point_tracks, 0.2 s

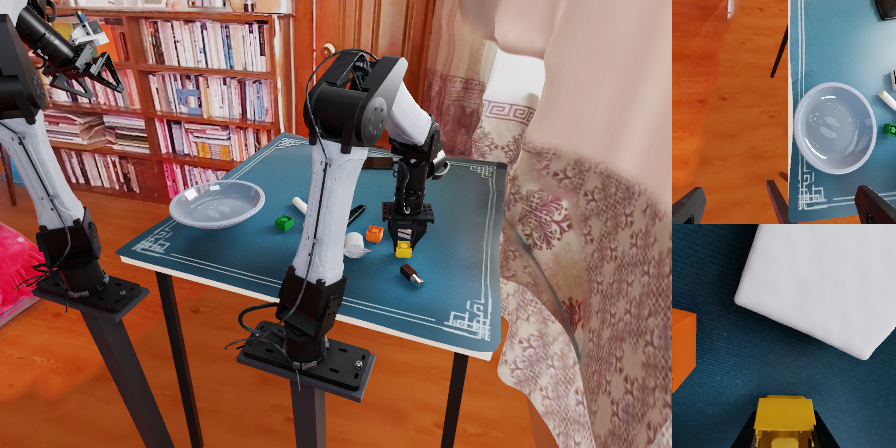R 146 47 843, -1 85 52, 100 5 -6, 31. L -509 -291 850, 35 45 82, 92 0 -39, 95. Camera 515, 0 -84 -54
0: (409.4, 196.0, 0.780)
1: (391.7, 245.0, 0.844)
2: (415.5, 246.2, 0.841)
10: (49.5, 44.6, 0.751)
11: (120.7, 86.5, 0.828)
12: (84.4, 93.6, 0.872)

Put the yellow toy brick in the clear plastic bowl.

0: (409.4, 172.8, 0.755)
1: (398.4, 225.4, 0.818)
2: (408.1, 226.0, 0.817)
10: (49.6, 44.6, 0.751)
11: (120.7, 86.5, 0.828)
12: (84.5, 93.6, 0.872)
